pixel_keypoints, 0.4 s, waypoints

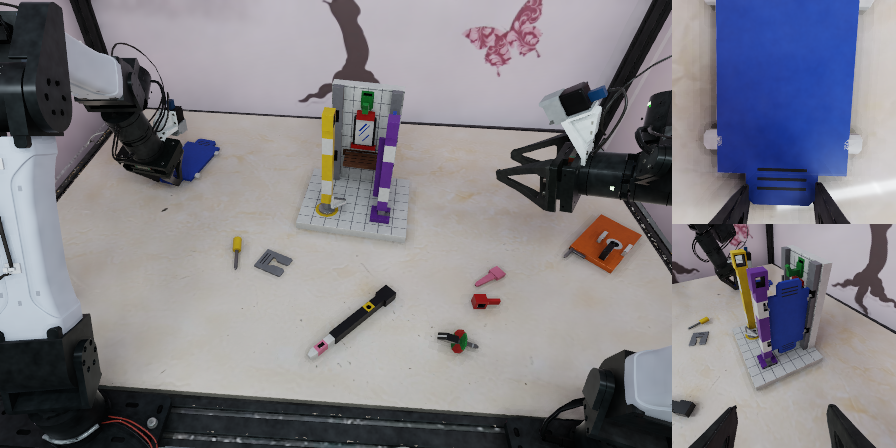R 251 -82 607, -78 -18 61, 59 -54 60, 59. L -332 -92 846, 5 46 88, 97 19 -16, 44. Camera 543, 3 -72 -69

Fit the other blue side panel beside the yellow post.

R774428500665435498685394502 L304329447345400450335401442
